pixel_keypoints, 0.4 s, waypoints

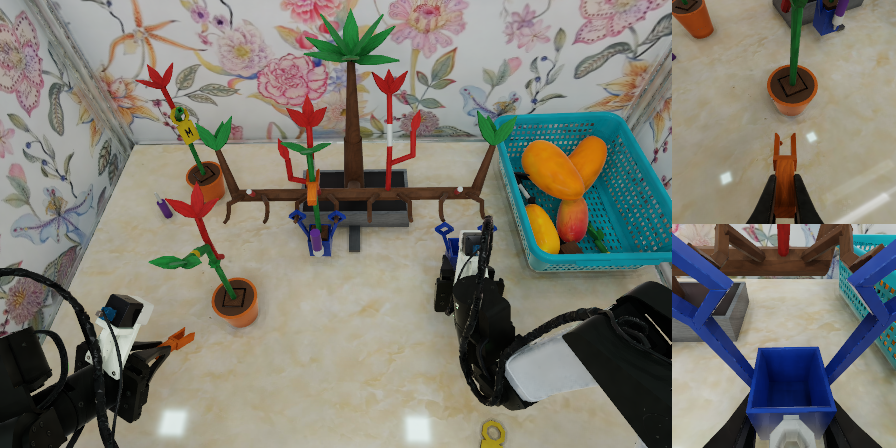R 216 67 743, 8 -58 81, 100 -1 -10, 40. L -249 179 597, 38 -18 91, 89 35 -31, 13. Camera 710, -5 -59 -80

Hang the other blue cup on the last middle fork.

R584652495563572495594572495 L245760500329694504319685497
